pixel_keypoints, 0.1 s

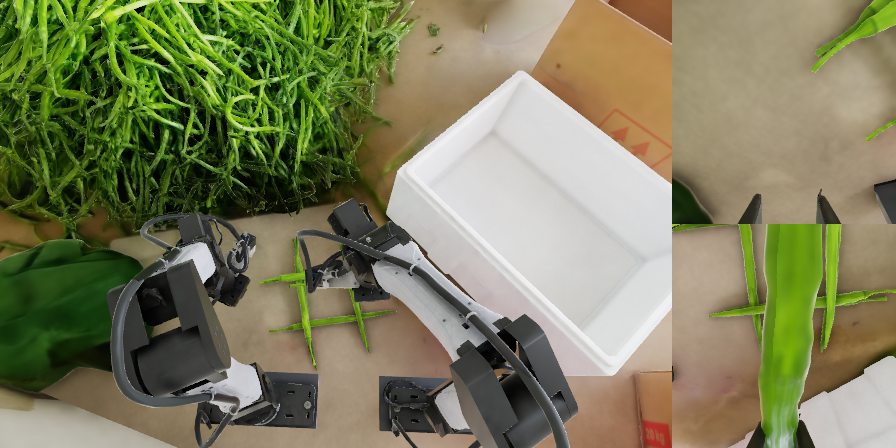R 60 113 805, -1 31 95, -8 -95 31, 14. L -231 146 895, 1 37 93, 90 40 -17, 29. Camera 1030, -1 -35 -94

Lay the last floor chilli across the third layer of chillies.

R510602587510629572509610571 L348599480380621484356613481
